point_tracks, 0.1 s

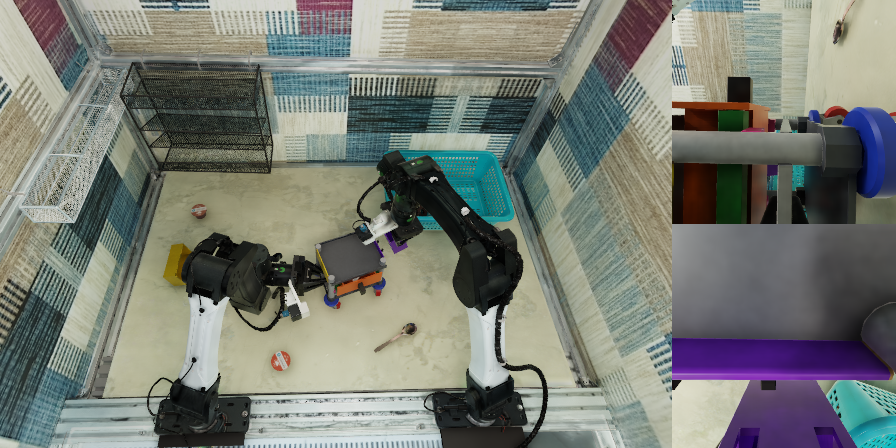R 151 30 1017, -4 55 84, -39 -78 49, 42. L -18 135 1008, 100 6 -2, -2 58 81, 6. Camera 982, 1 -57 -82
0: (404.4, 208.2, 0.916)
1: (401.6, 245.6, 1.001)
2: (390.3, 226.3, 1.032)
10: (280.9, 275.0, 1.010)
11: (328.6, 280.2, 1.019)
12: (328.6, 275.3, 0.998)

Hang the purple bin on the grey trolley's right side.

0: (405.3, 210.3, 0.917)
1: (401.7, 247.1, 1.002)
2: (392.1, 231.3, 1.028)
10: (280.9, 275.1, 1.010)
11: (328.6, 279.7, 1.016)
12: (328.6, 275.9, 1.000)
